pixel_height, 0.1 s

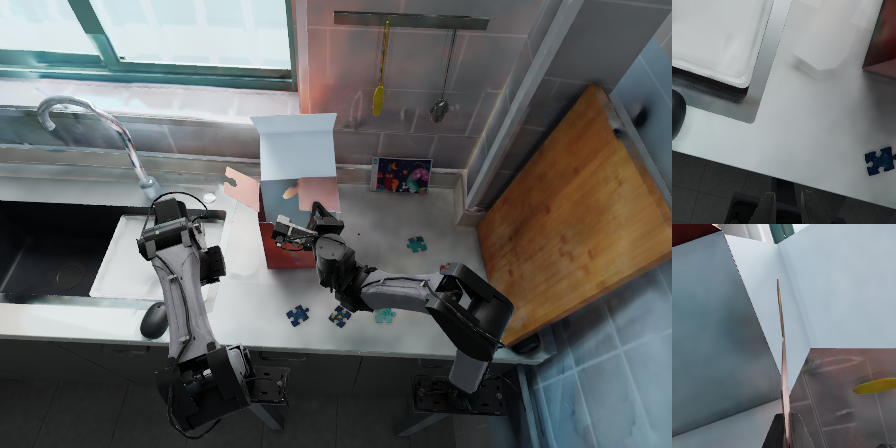R -31 735 522, -21 4 98, 32 -94 10, 4. L -263 789 369, 2 98 20, 96 -7 29, 17. Camera 967, 2 84 54, 100 -2 0

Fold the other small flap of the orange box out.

R324201257498504545499 L210277178500500500501
